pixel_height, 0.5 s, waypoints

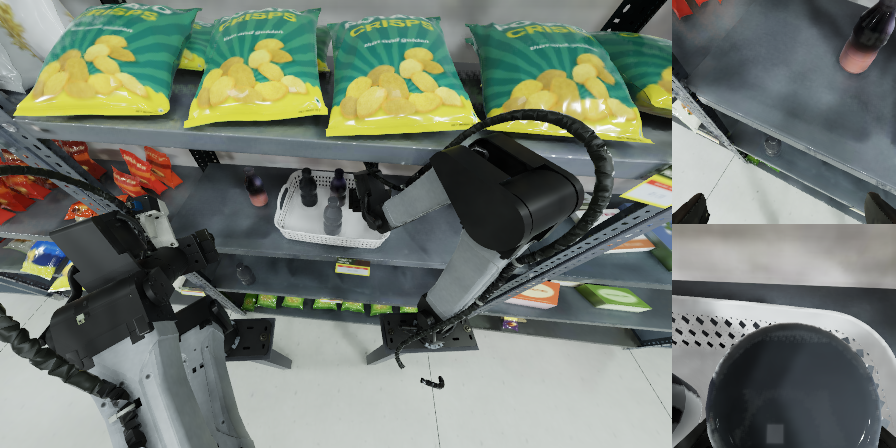R 115 500 485, 8 54 84, 100 -5 -7, 81. L -299 396 230, -25 63 73, 93 -6 37, 86. Camera 561, 2 81 59, 100 -2 0

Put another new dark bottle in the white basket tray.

R368191077506501503501 L190242167501502501495
